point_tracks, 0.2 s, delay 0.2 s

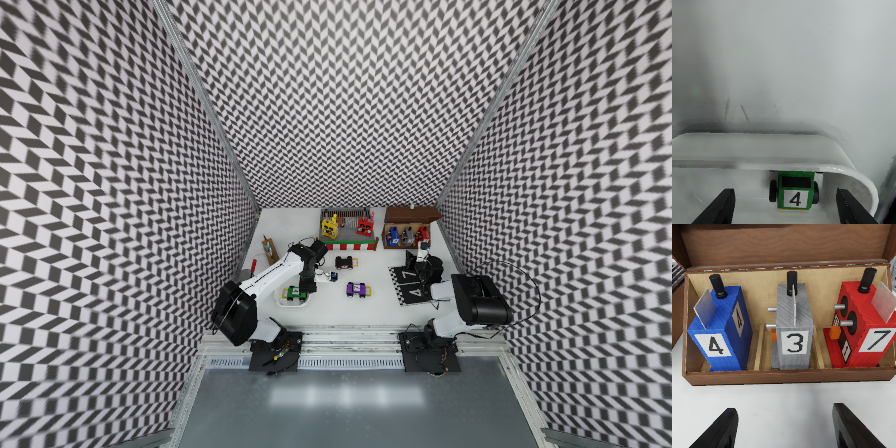R 385 141 929, 0 -52 86, 100 0 0, 57. L -108 258 809, 1 63 78, -1 78 -63, 63. Camera 896, -1 -63 -77
0: (423.4, 270.2, 0.826)
1: (406.0, 252.6, 0.929)
2: (421.7, 252.6, 0.929)
10: (307.3, 272.0, 0.715)
11: (309.9, 293.7, 0.782)
12: (311.7, 274.7, 0.835)

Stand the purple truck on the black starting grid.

0: (423.5, 270.1, 0.825)
1: (406.2, 252.4, 0.928)
2: (421.6, 252.4, 0.928)
10: (294.9, 273.7, 0.709)
11: (298.3, 295.6, 0.776)
12: (301.5, 276.3, 0.829)
